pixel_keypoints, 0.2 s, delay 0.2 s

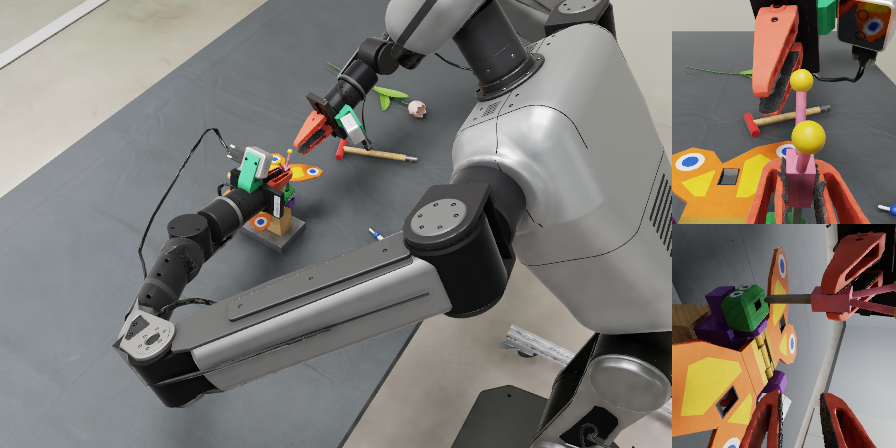R -65 -146 1205, -63 76 -17, -34 -47 -81, 17. L -93 -87 1155, 56 -49 67, 83 41 -38, 11. Camera 983, 0 -67 -74

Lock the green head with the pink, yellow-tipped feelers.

R506312500470392502460373498 L404475504453430506443424502
